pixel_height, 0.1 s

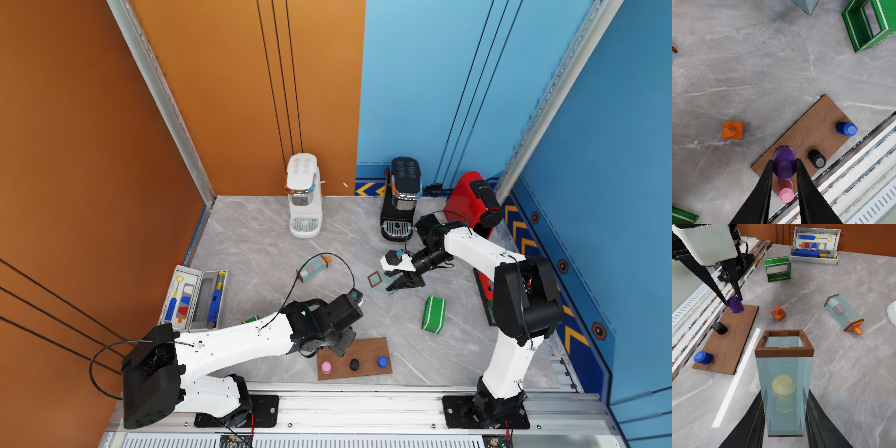R 145 757 421, -76 61 -20, -25 0 97, 36. L 14 778 285, 32 89 32, 77 -5 -63, 24. Camera 877, 0 76 64, 100 0 0

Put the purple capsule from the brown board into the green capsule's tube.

R388282120500500500464 L346312152491500486476
